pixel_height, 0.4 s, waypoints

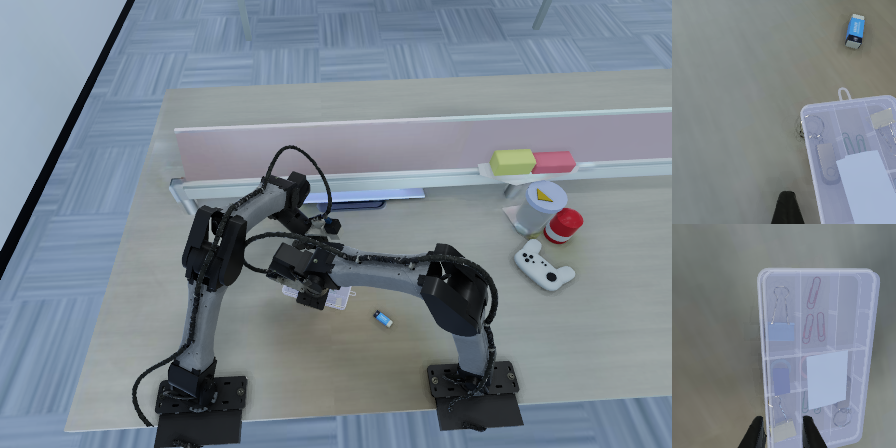R -63 867 379, -12 96 26, 28 -21 93, 24. L -29 879 496, 66 68 -32, -40 -5 -92, 0. Camera 944, -1 83 55, 100 1 0

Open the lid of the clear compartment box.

R316292069499499496499 L329254064493498497500
